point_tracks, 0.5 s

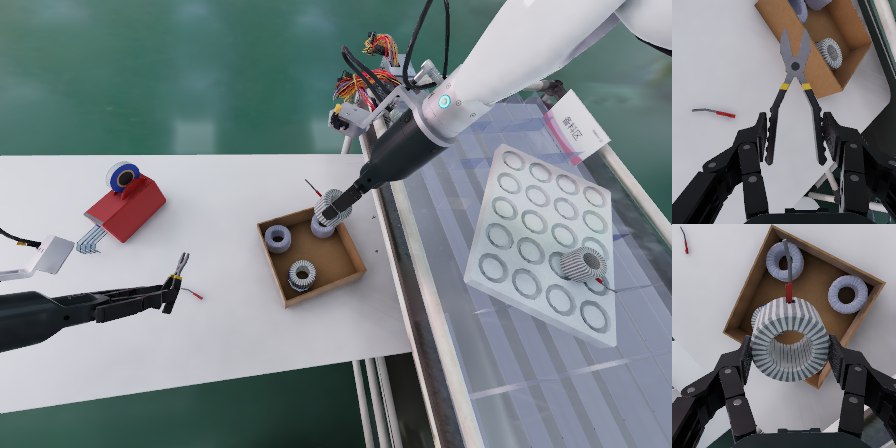R 2 -34 556, -50 39 77, 55 -55 63, 62. L -311 125 533, 60 -1 80, 80 2 -60, 46. Camera 717, 15 -47 -87
0: (375.9, 172.9, 0.463)
1: (324.7, 217.6, 0.530)
2: (348.4, 195.6, 0.582)
10: (78.0, 309.1, 0.437)
11: (172.8, 296.1, 0.513)
12: (156.1, 290.4, 0.553)

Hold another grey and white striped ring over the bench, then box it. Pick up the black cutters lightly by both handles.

0: (342.9, 190.5, 0.477)
1: (295.7, 229.1, 0.542)
2: (311.6, 208.0, 0.584)
10: (78.0, 307.4, 0.437)
11: (172.3, 294.3, 0.515)
12: (156.5, 288.9, 0.552)
